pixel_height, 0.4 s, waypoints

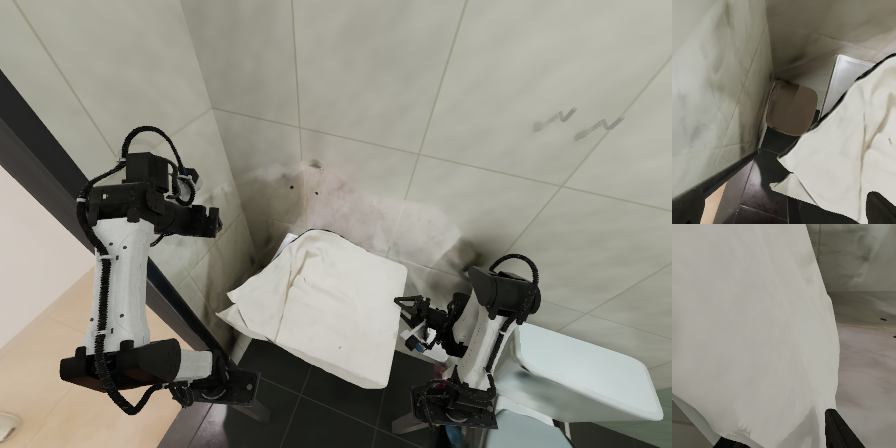R 211 819 360, -87 16 46, -12 -99 12, 42. L -319 523 429, 4 85 53, 100 -1 -7, 94. Camera 850, 2 77 64, 100 -2 0

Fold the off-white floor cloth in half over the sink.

R397301048509497499476 L198215355509501495500
